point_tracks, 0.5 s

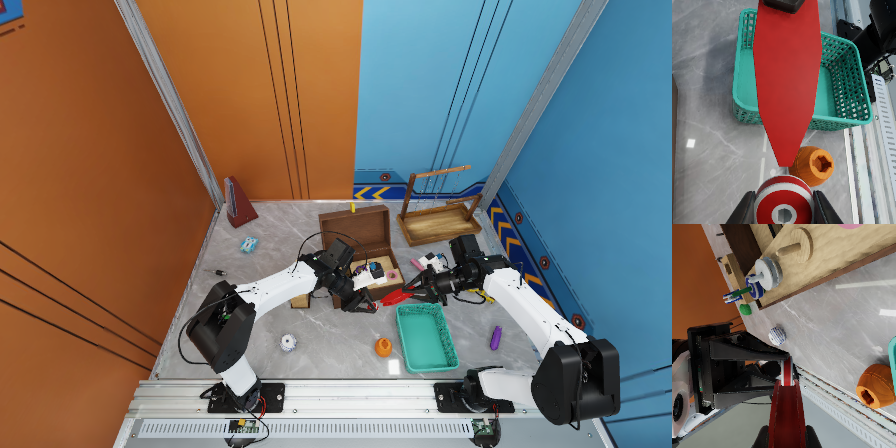R 198 187 761, -83 33 46, 53 74 42, 19. L 100 231 782, 75 57 33, 2 47 -88, 33. Camera 879, -1 -65 -76
0: (451.9, 281.5, 0.706)
1: (404.7, 287.2, 0.753)
2: (410.6, 296.1, 0.769)
10: (339.7, 284.2, 0.743)
11: (372.7, 312.4, 0.758)
12: (370.1, 298.8, 0.805)

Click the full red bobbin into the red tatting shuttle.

0: (451.9, 281.5, 0.706)
1: (406.2, 289.4, 0.757)
2: (409.2, 294.0, 0.765)
10: (343.2, 282.7, 0.740)
11: (375.4, 306.5, 0.770)
12: (374.4, 301.3, 0.788)
